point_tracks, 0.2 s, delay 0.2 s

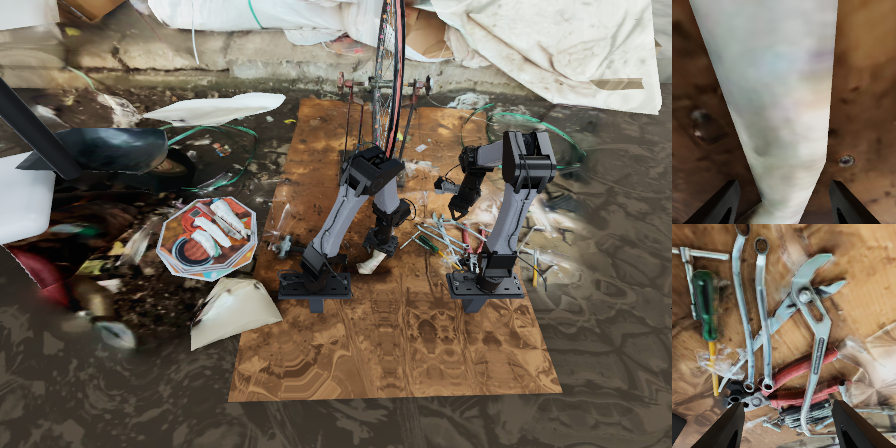R 435 -42 1222, 0 63 78, 64 -60 49, 63. L 155 105 1250, 0 62 79, 90 34 -26, 66. Camera 1057, 0 -62 -78
0: (469.5, 188.0, 1.128)
1: (453.7, 219.1, 1.201)
2: (464.7, 205.4, 1.242)
10: (382.5, 233.2, 1.155)
11: (390.0, 257.5, 1.238)
12: (367.8, 248.8, 1.261)

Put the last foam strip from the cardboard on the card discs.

0: (469.5, 188.0, 1.128)
1: (453.7, 219.1, 1.201)
2: (464.6, 205.5, 1.242)
10: (381.1, 234.3, 1.159)
11: (388.4, 258.6, 1.241)
12: (367.6, 250.5, 1.263)
